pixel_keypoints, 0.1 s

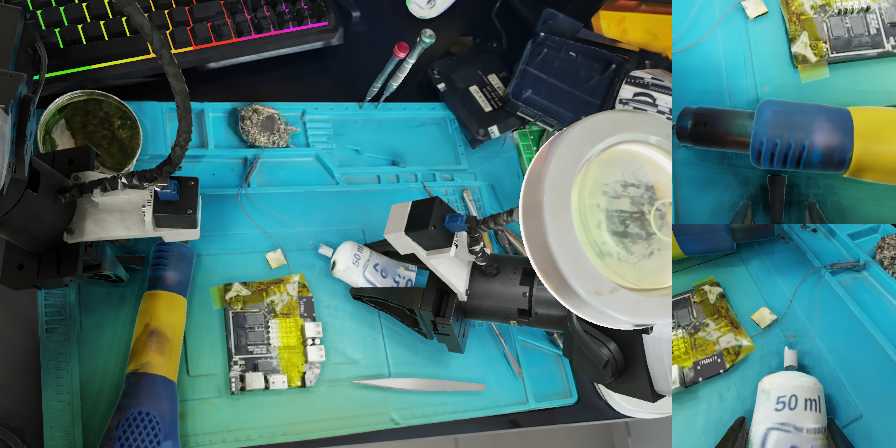R 30 42 774, -92 -9 38, 27 -85 45, 40. L -175 24 708, 34 36 87, 0 92 -38, 30. Camera 707, 29 -36 -89

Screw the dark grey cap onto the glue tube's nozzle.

R672598500527614502542533499 L185458504278594503284499505
